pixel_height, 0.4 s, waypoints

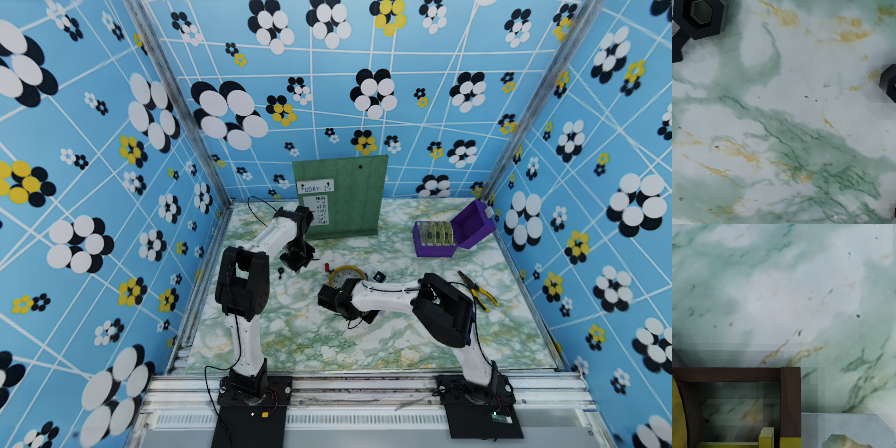R 99 868 378, 38 81 45, 76 0 -65, 15. L -136 821 486, 0 100 -3, 69 2 72, 33. Camera 893, -1 77 64, 100 2 0

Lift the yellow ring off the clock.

R370303025499500501485 L312267089504544499499
